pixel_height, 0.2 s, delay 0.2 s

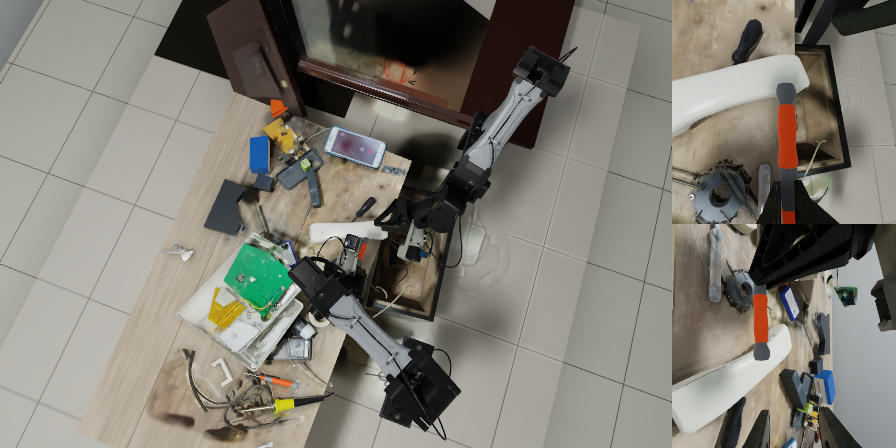R 106 1006 232, -83 53 -15, -55 -81 18, 32. L 45 1051 137, 39 77 50, 91 -24 -34, 11. Camera 1153, -1 97 23, 100 1 0

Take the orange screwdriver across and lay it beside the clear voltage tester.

R396203164502503499501 L349305061511505523493
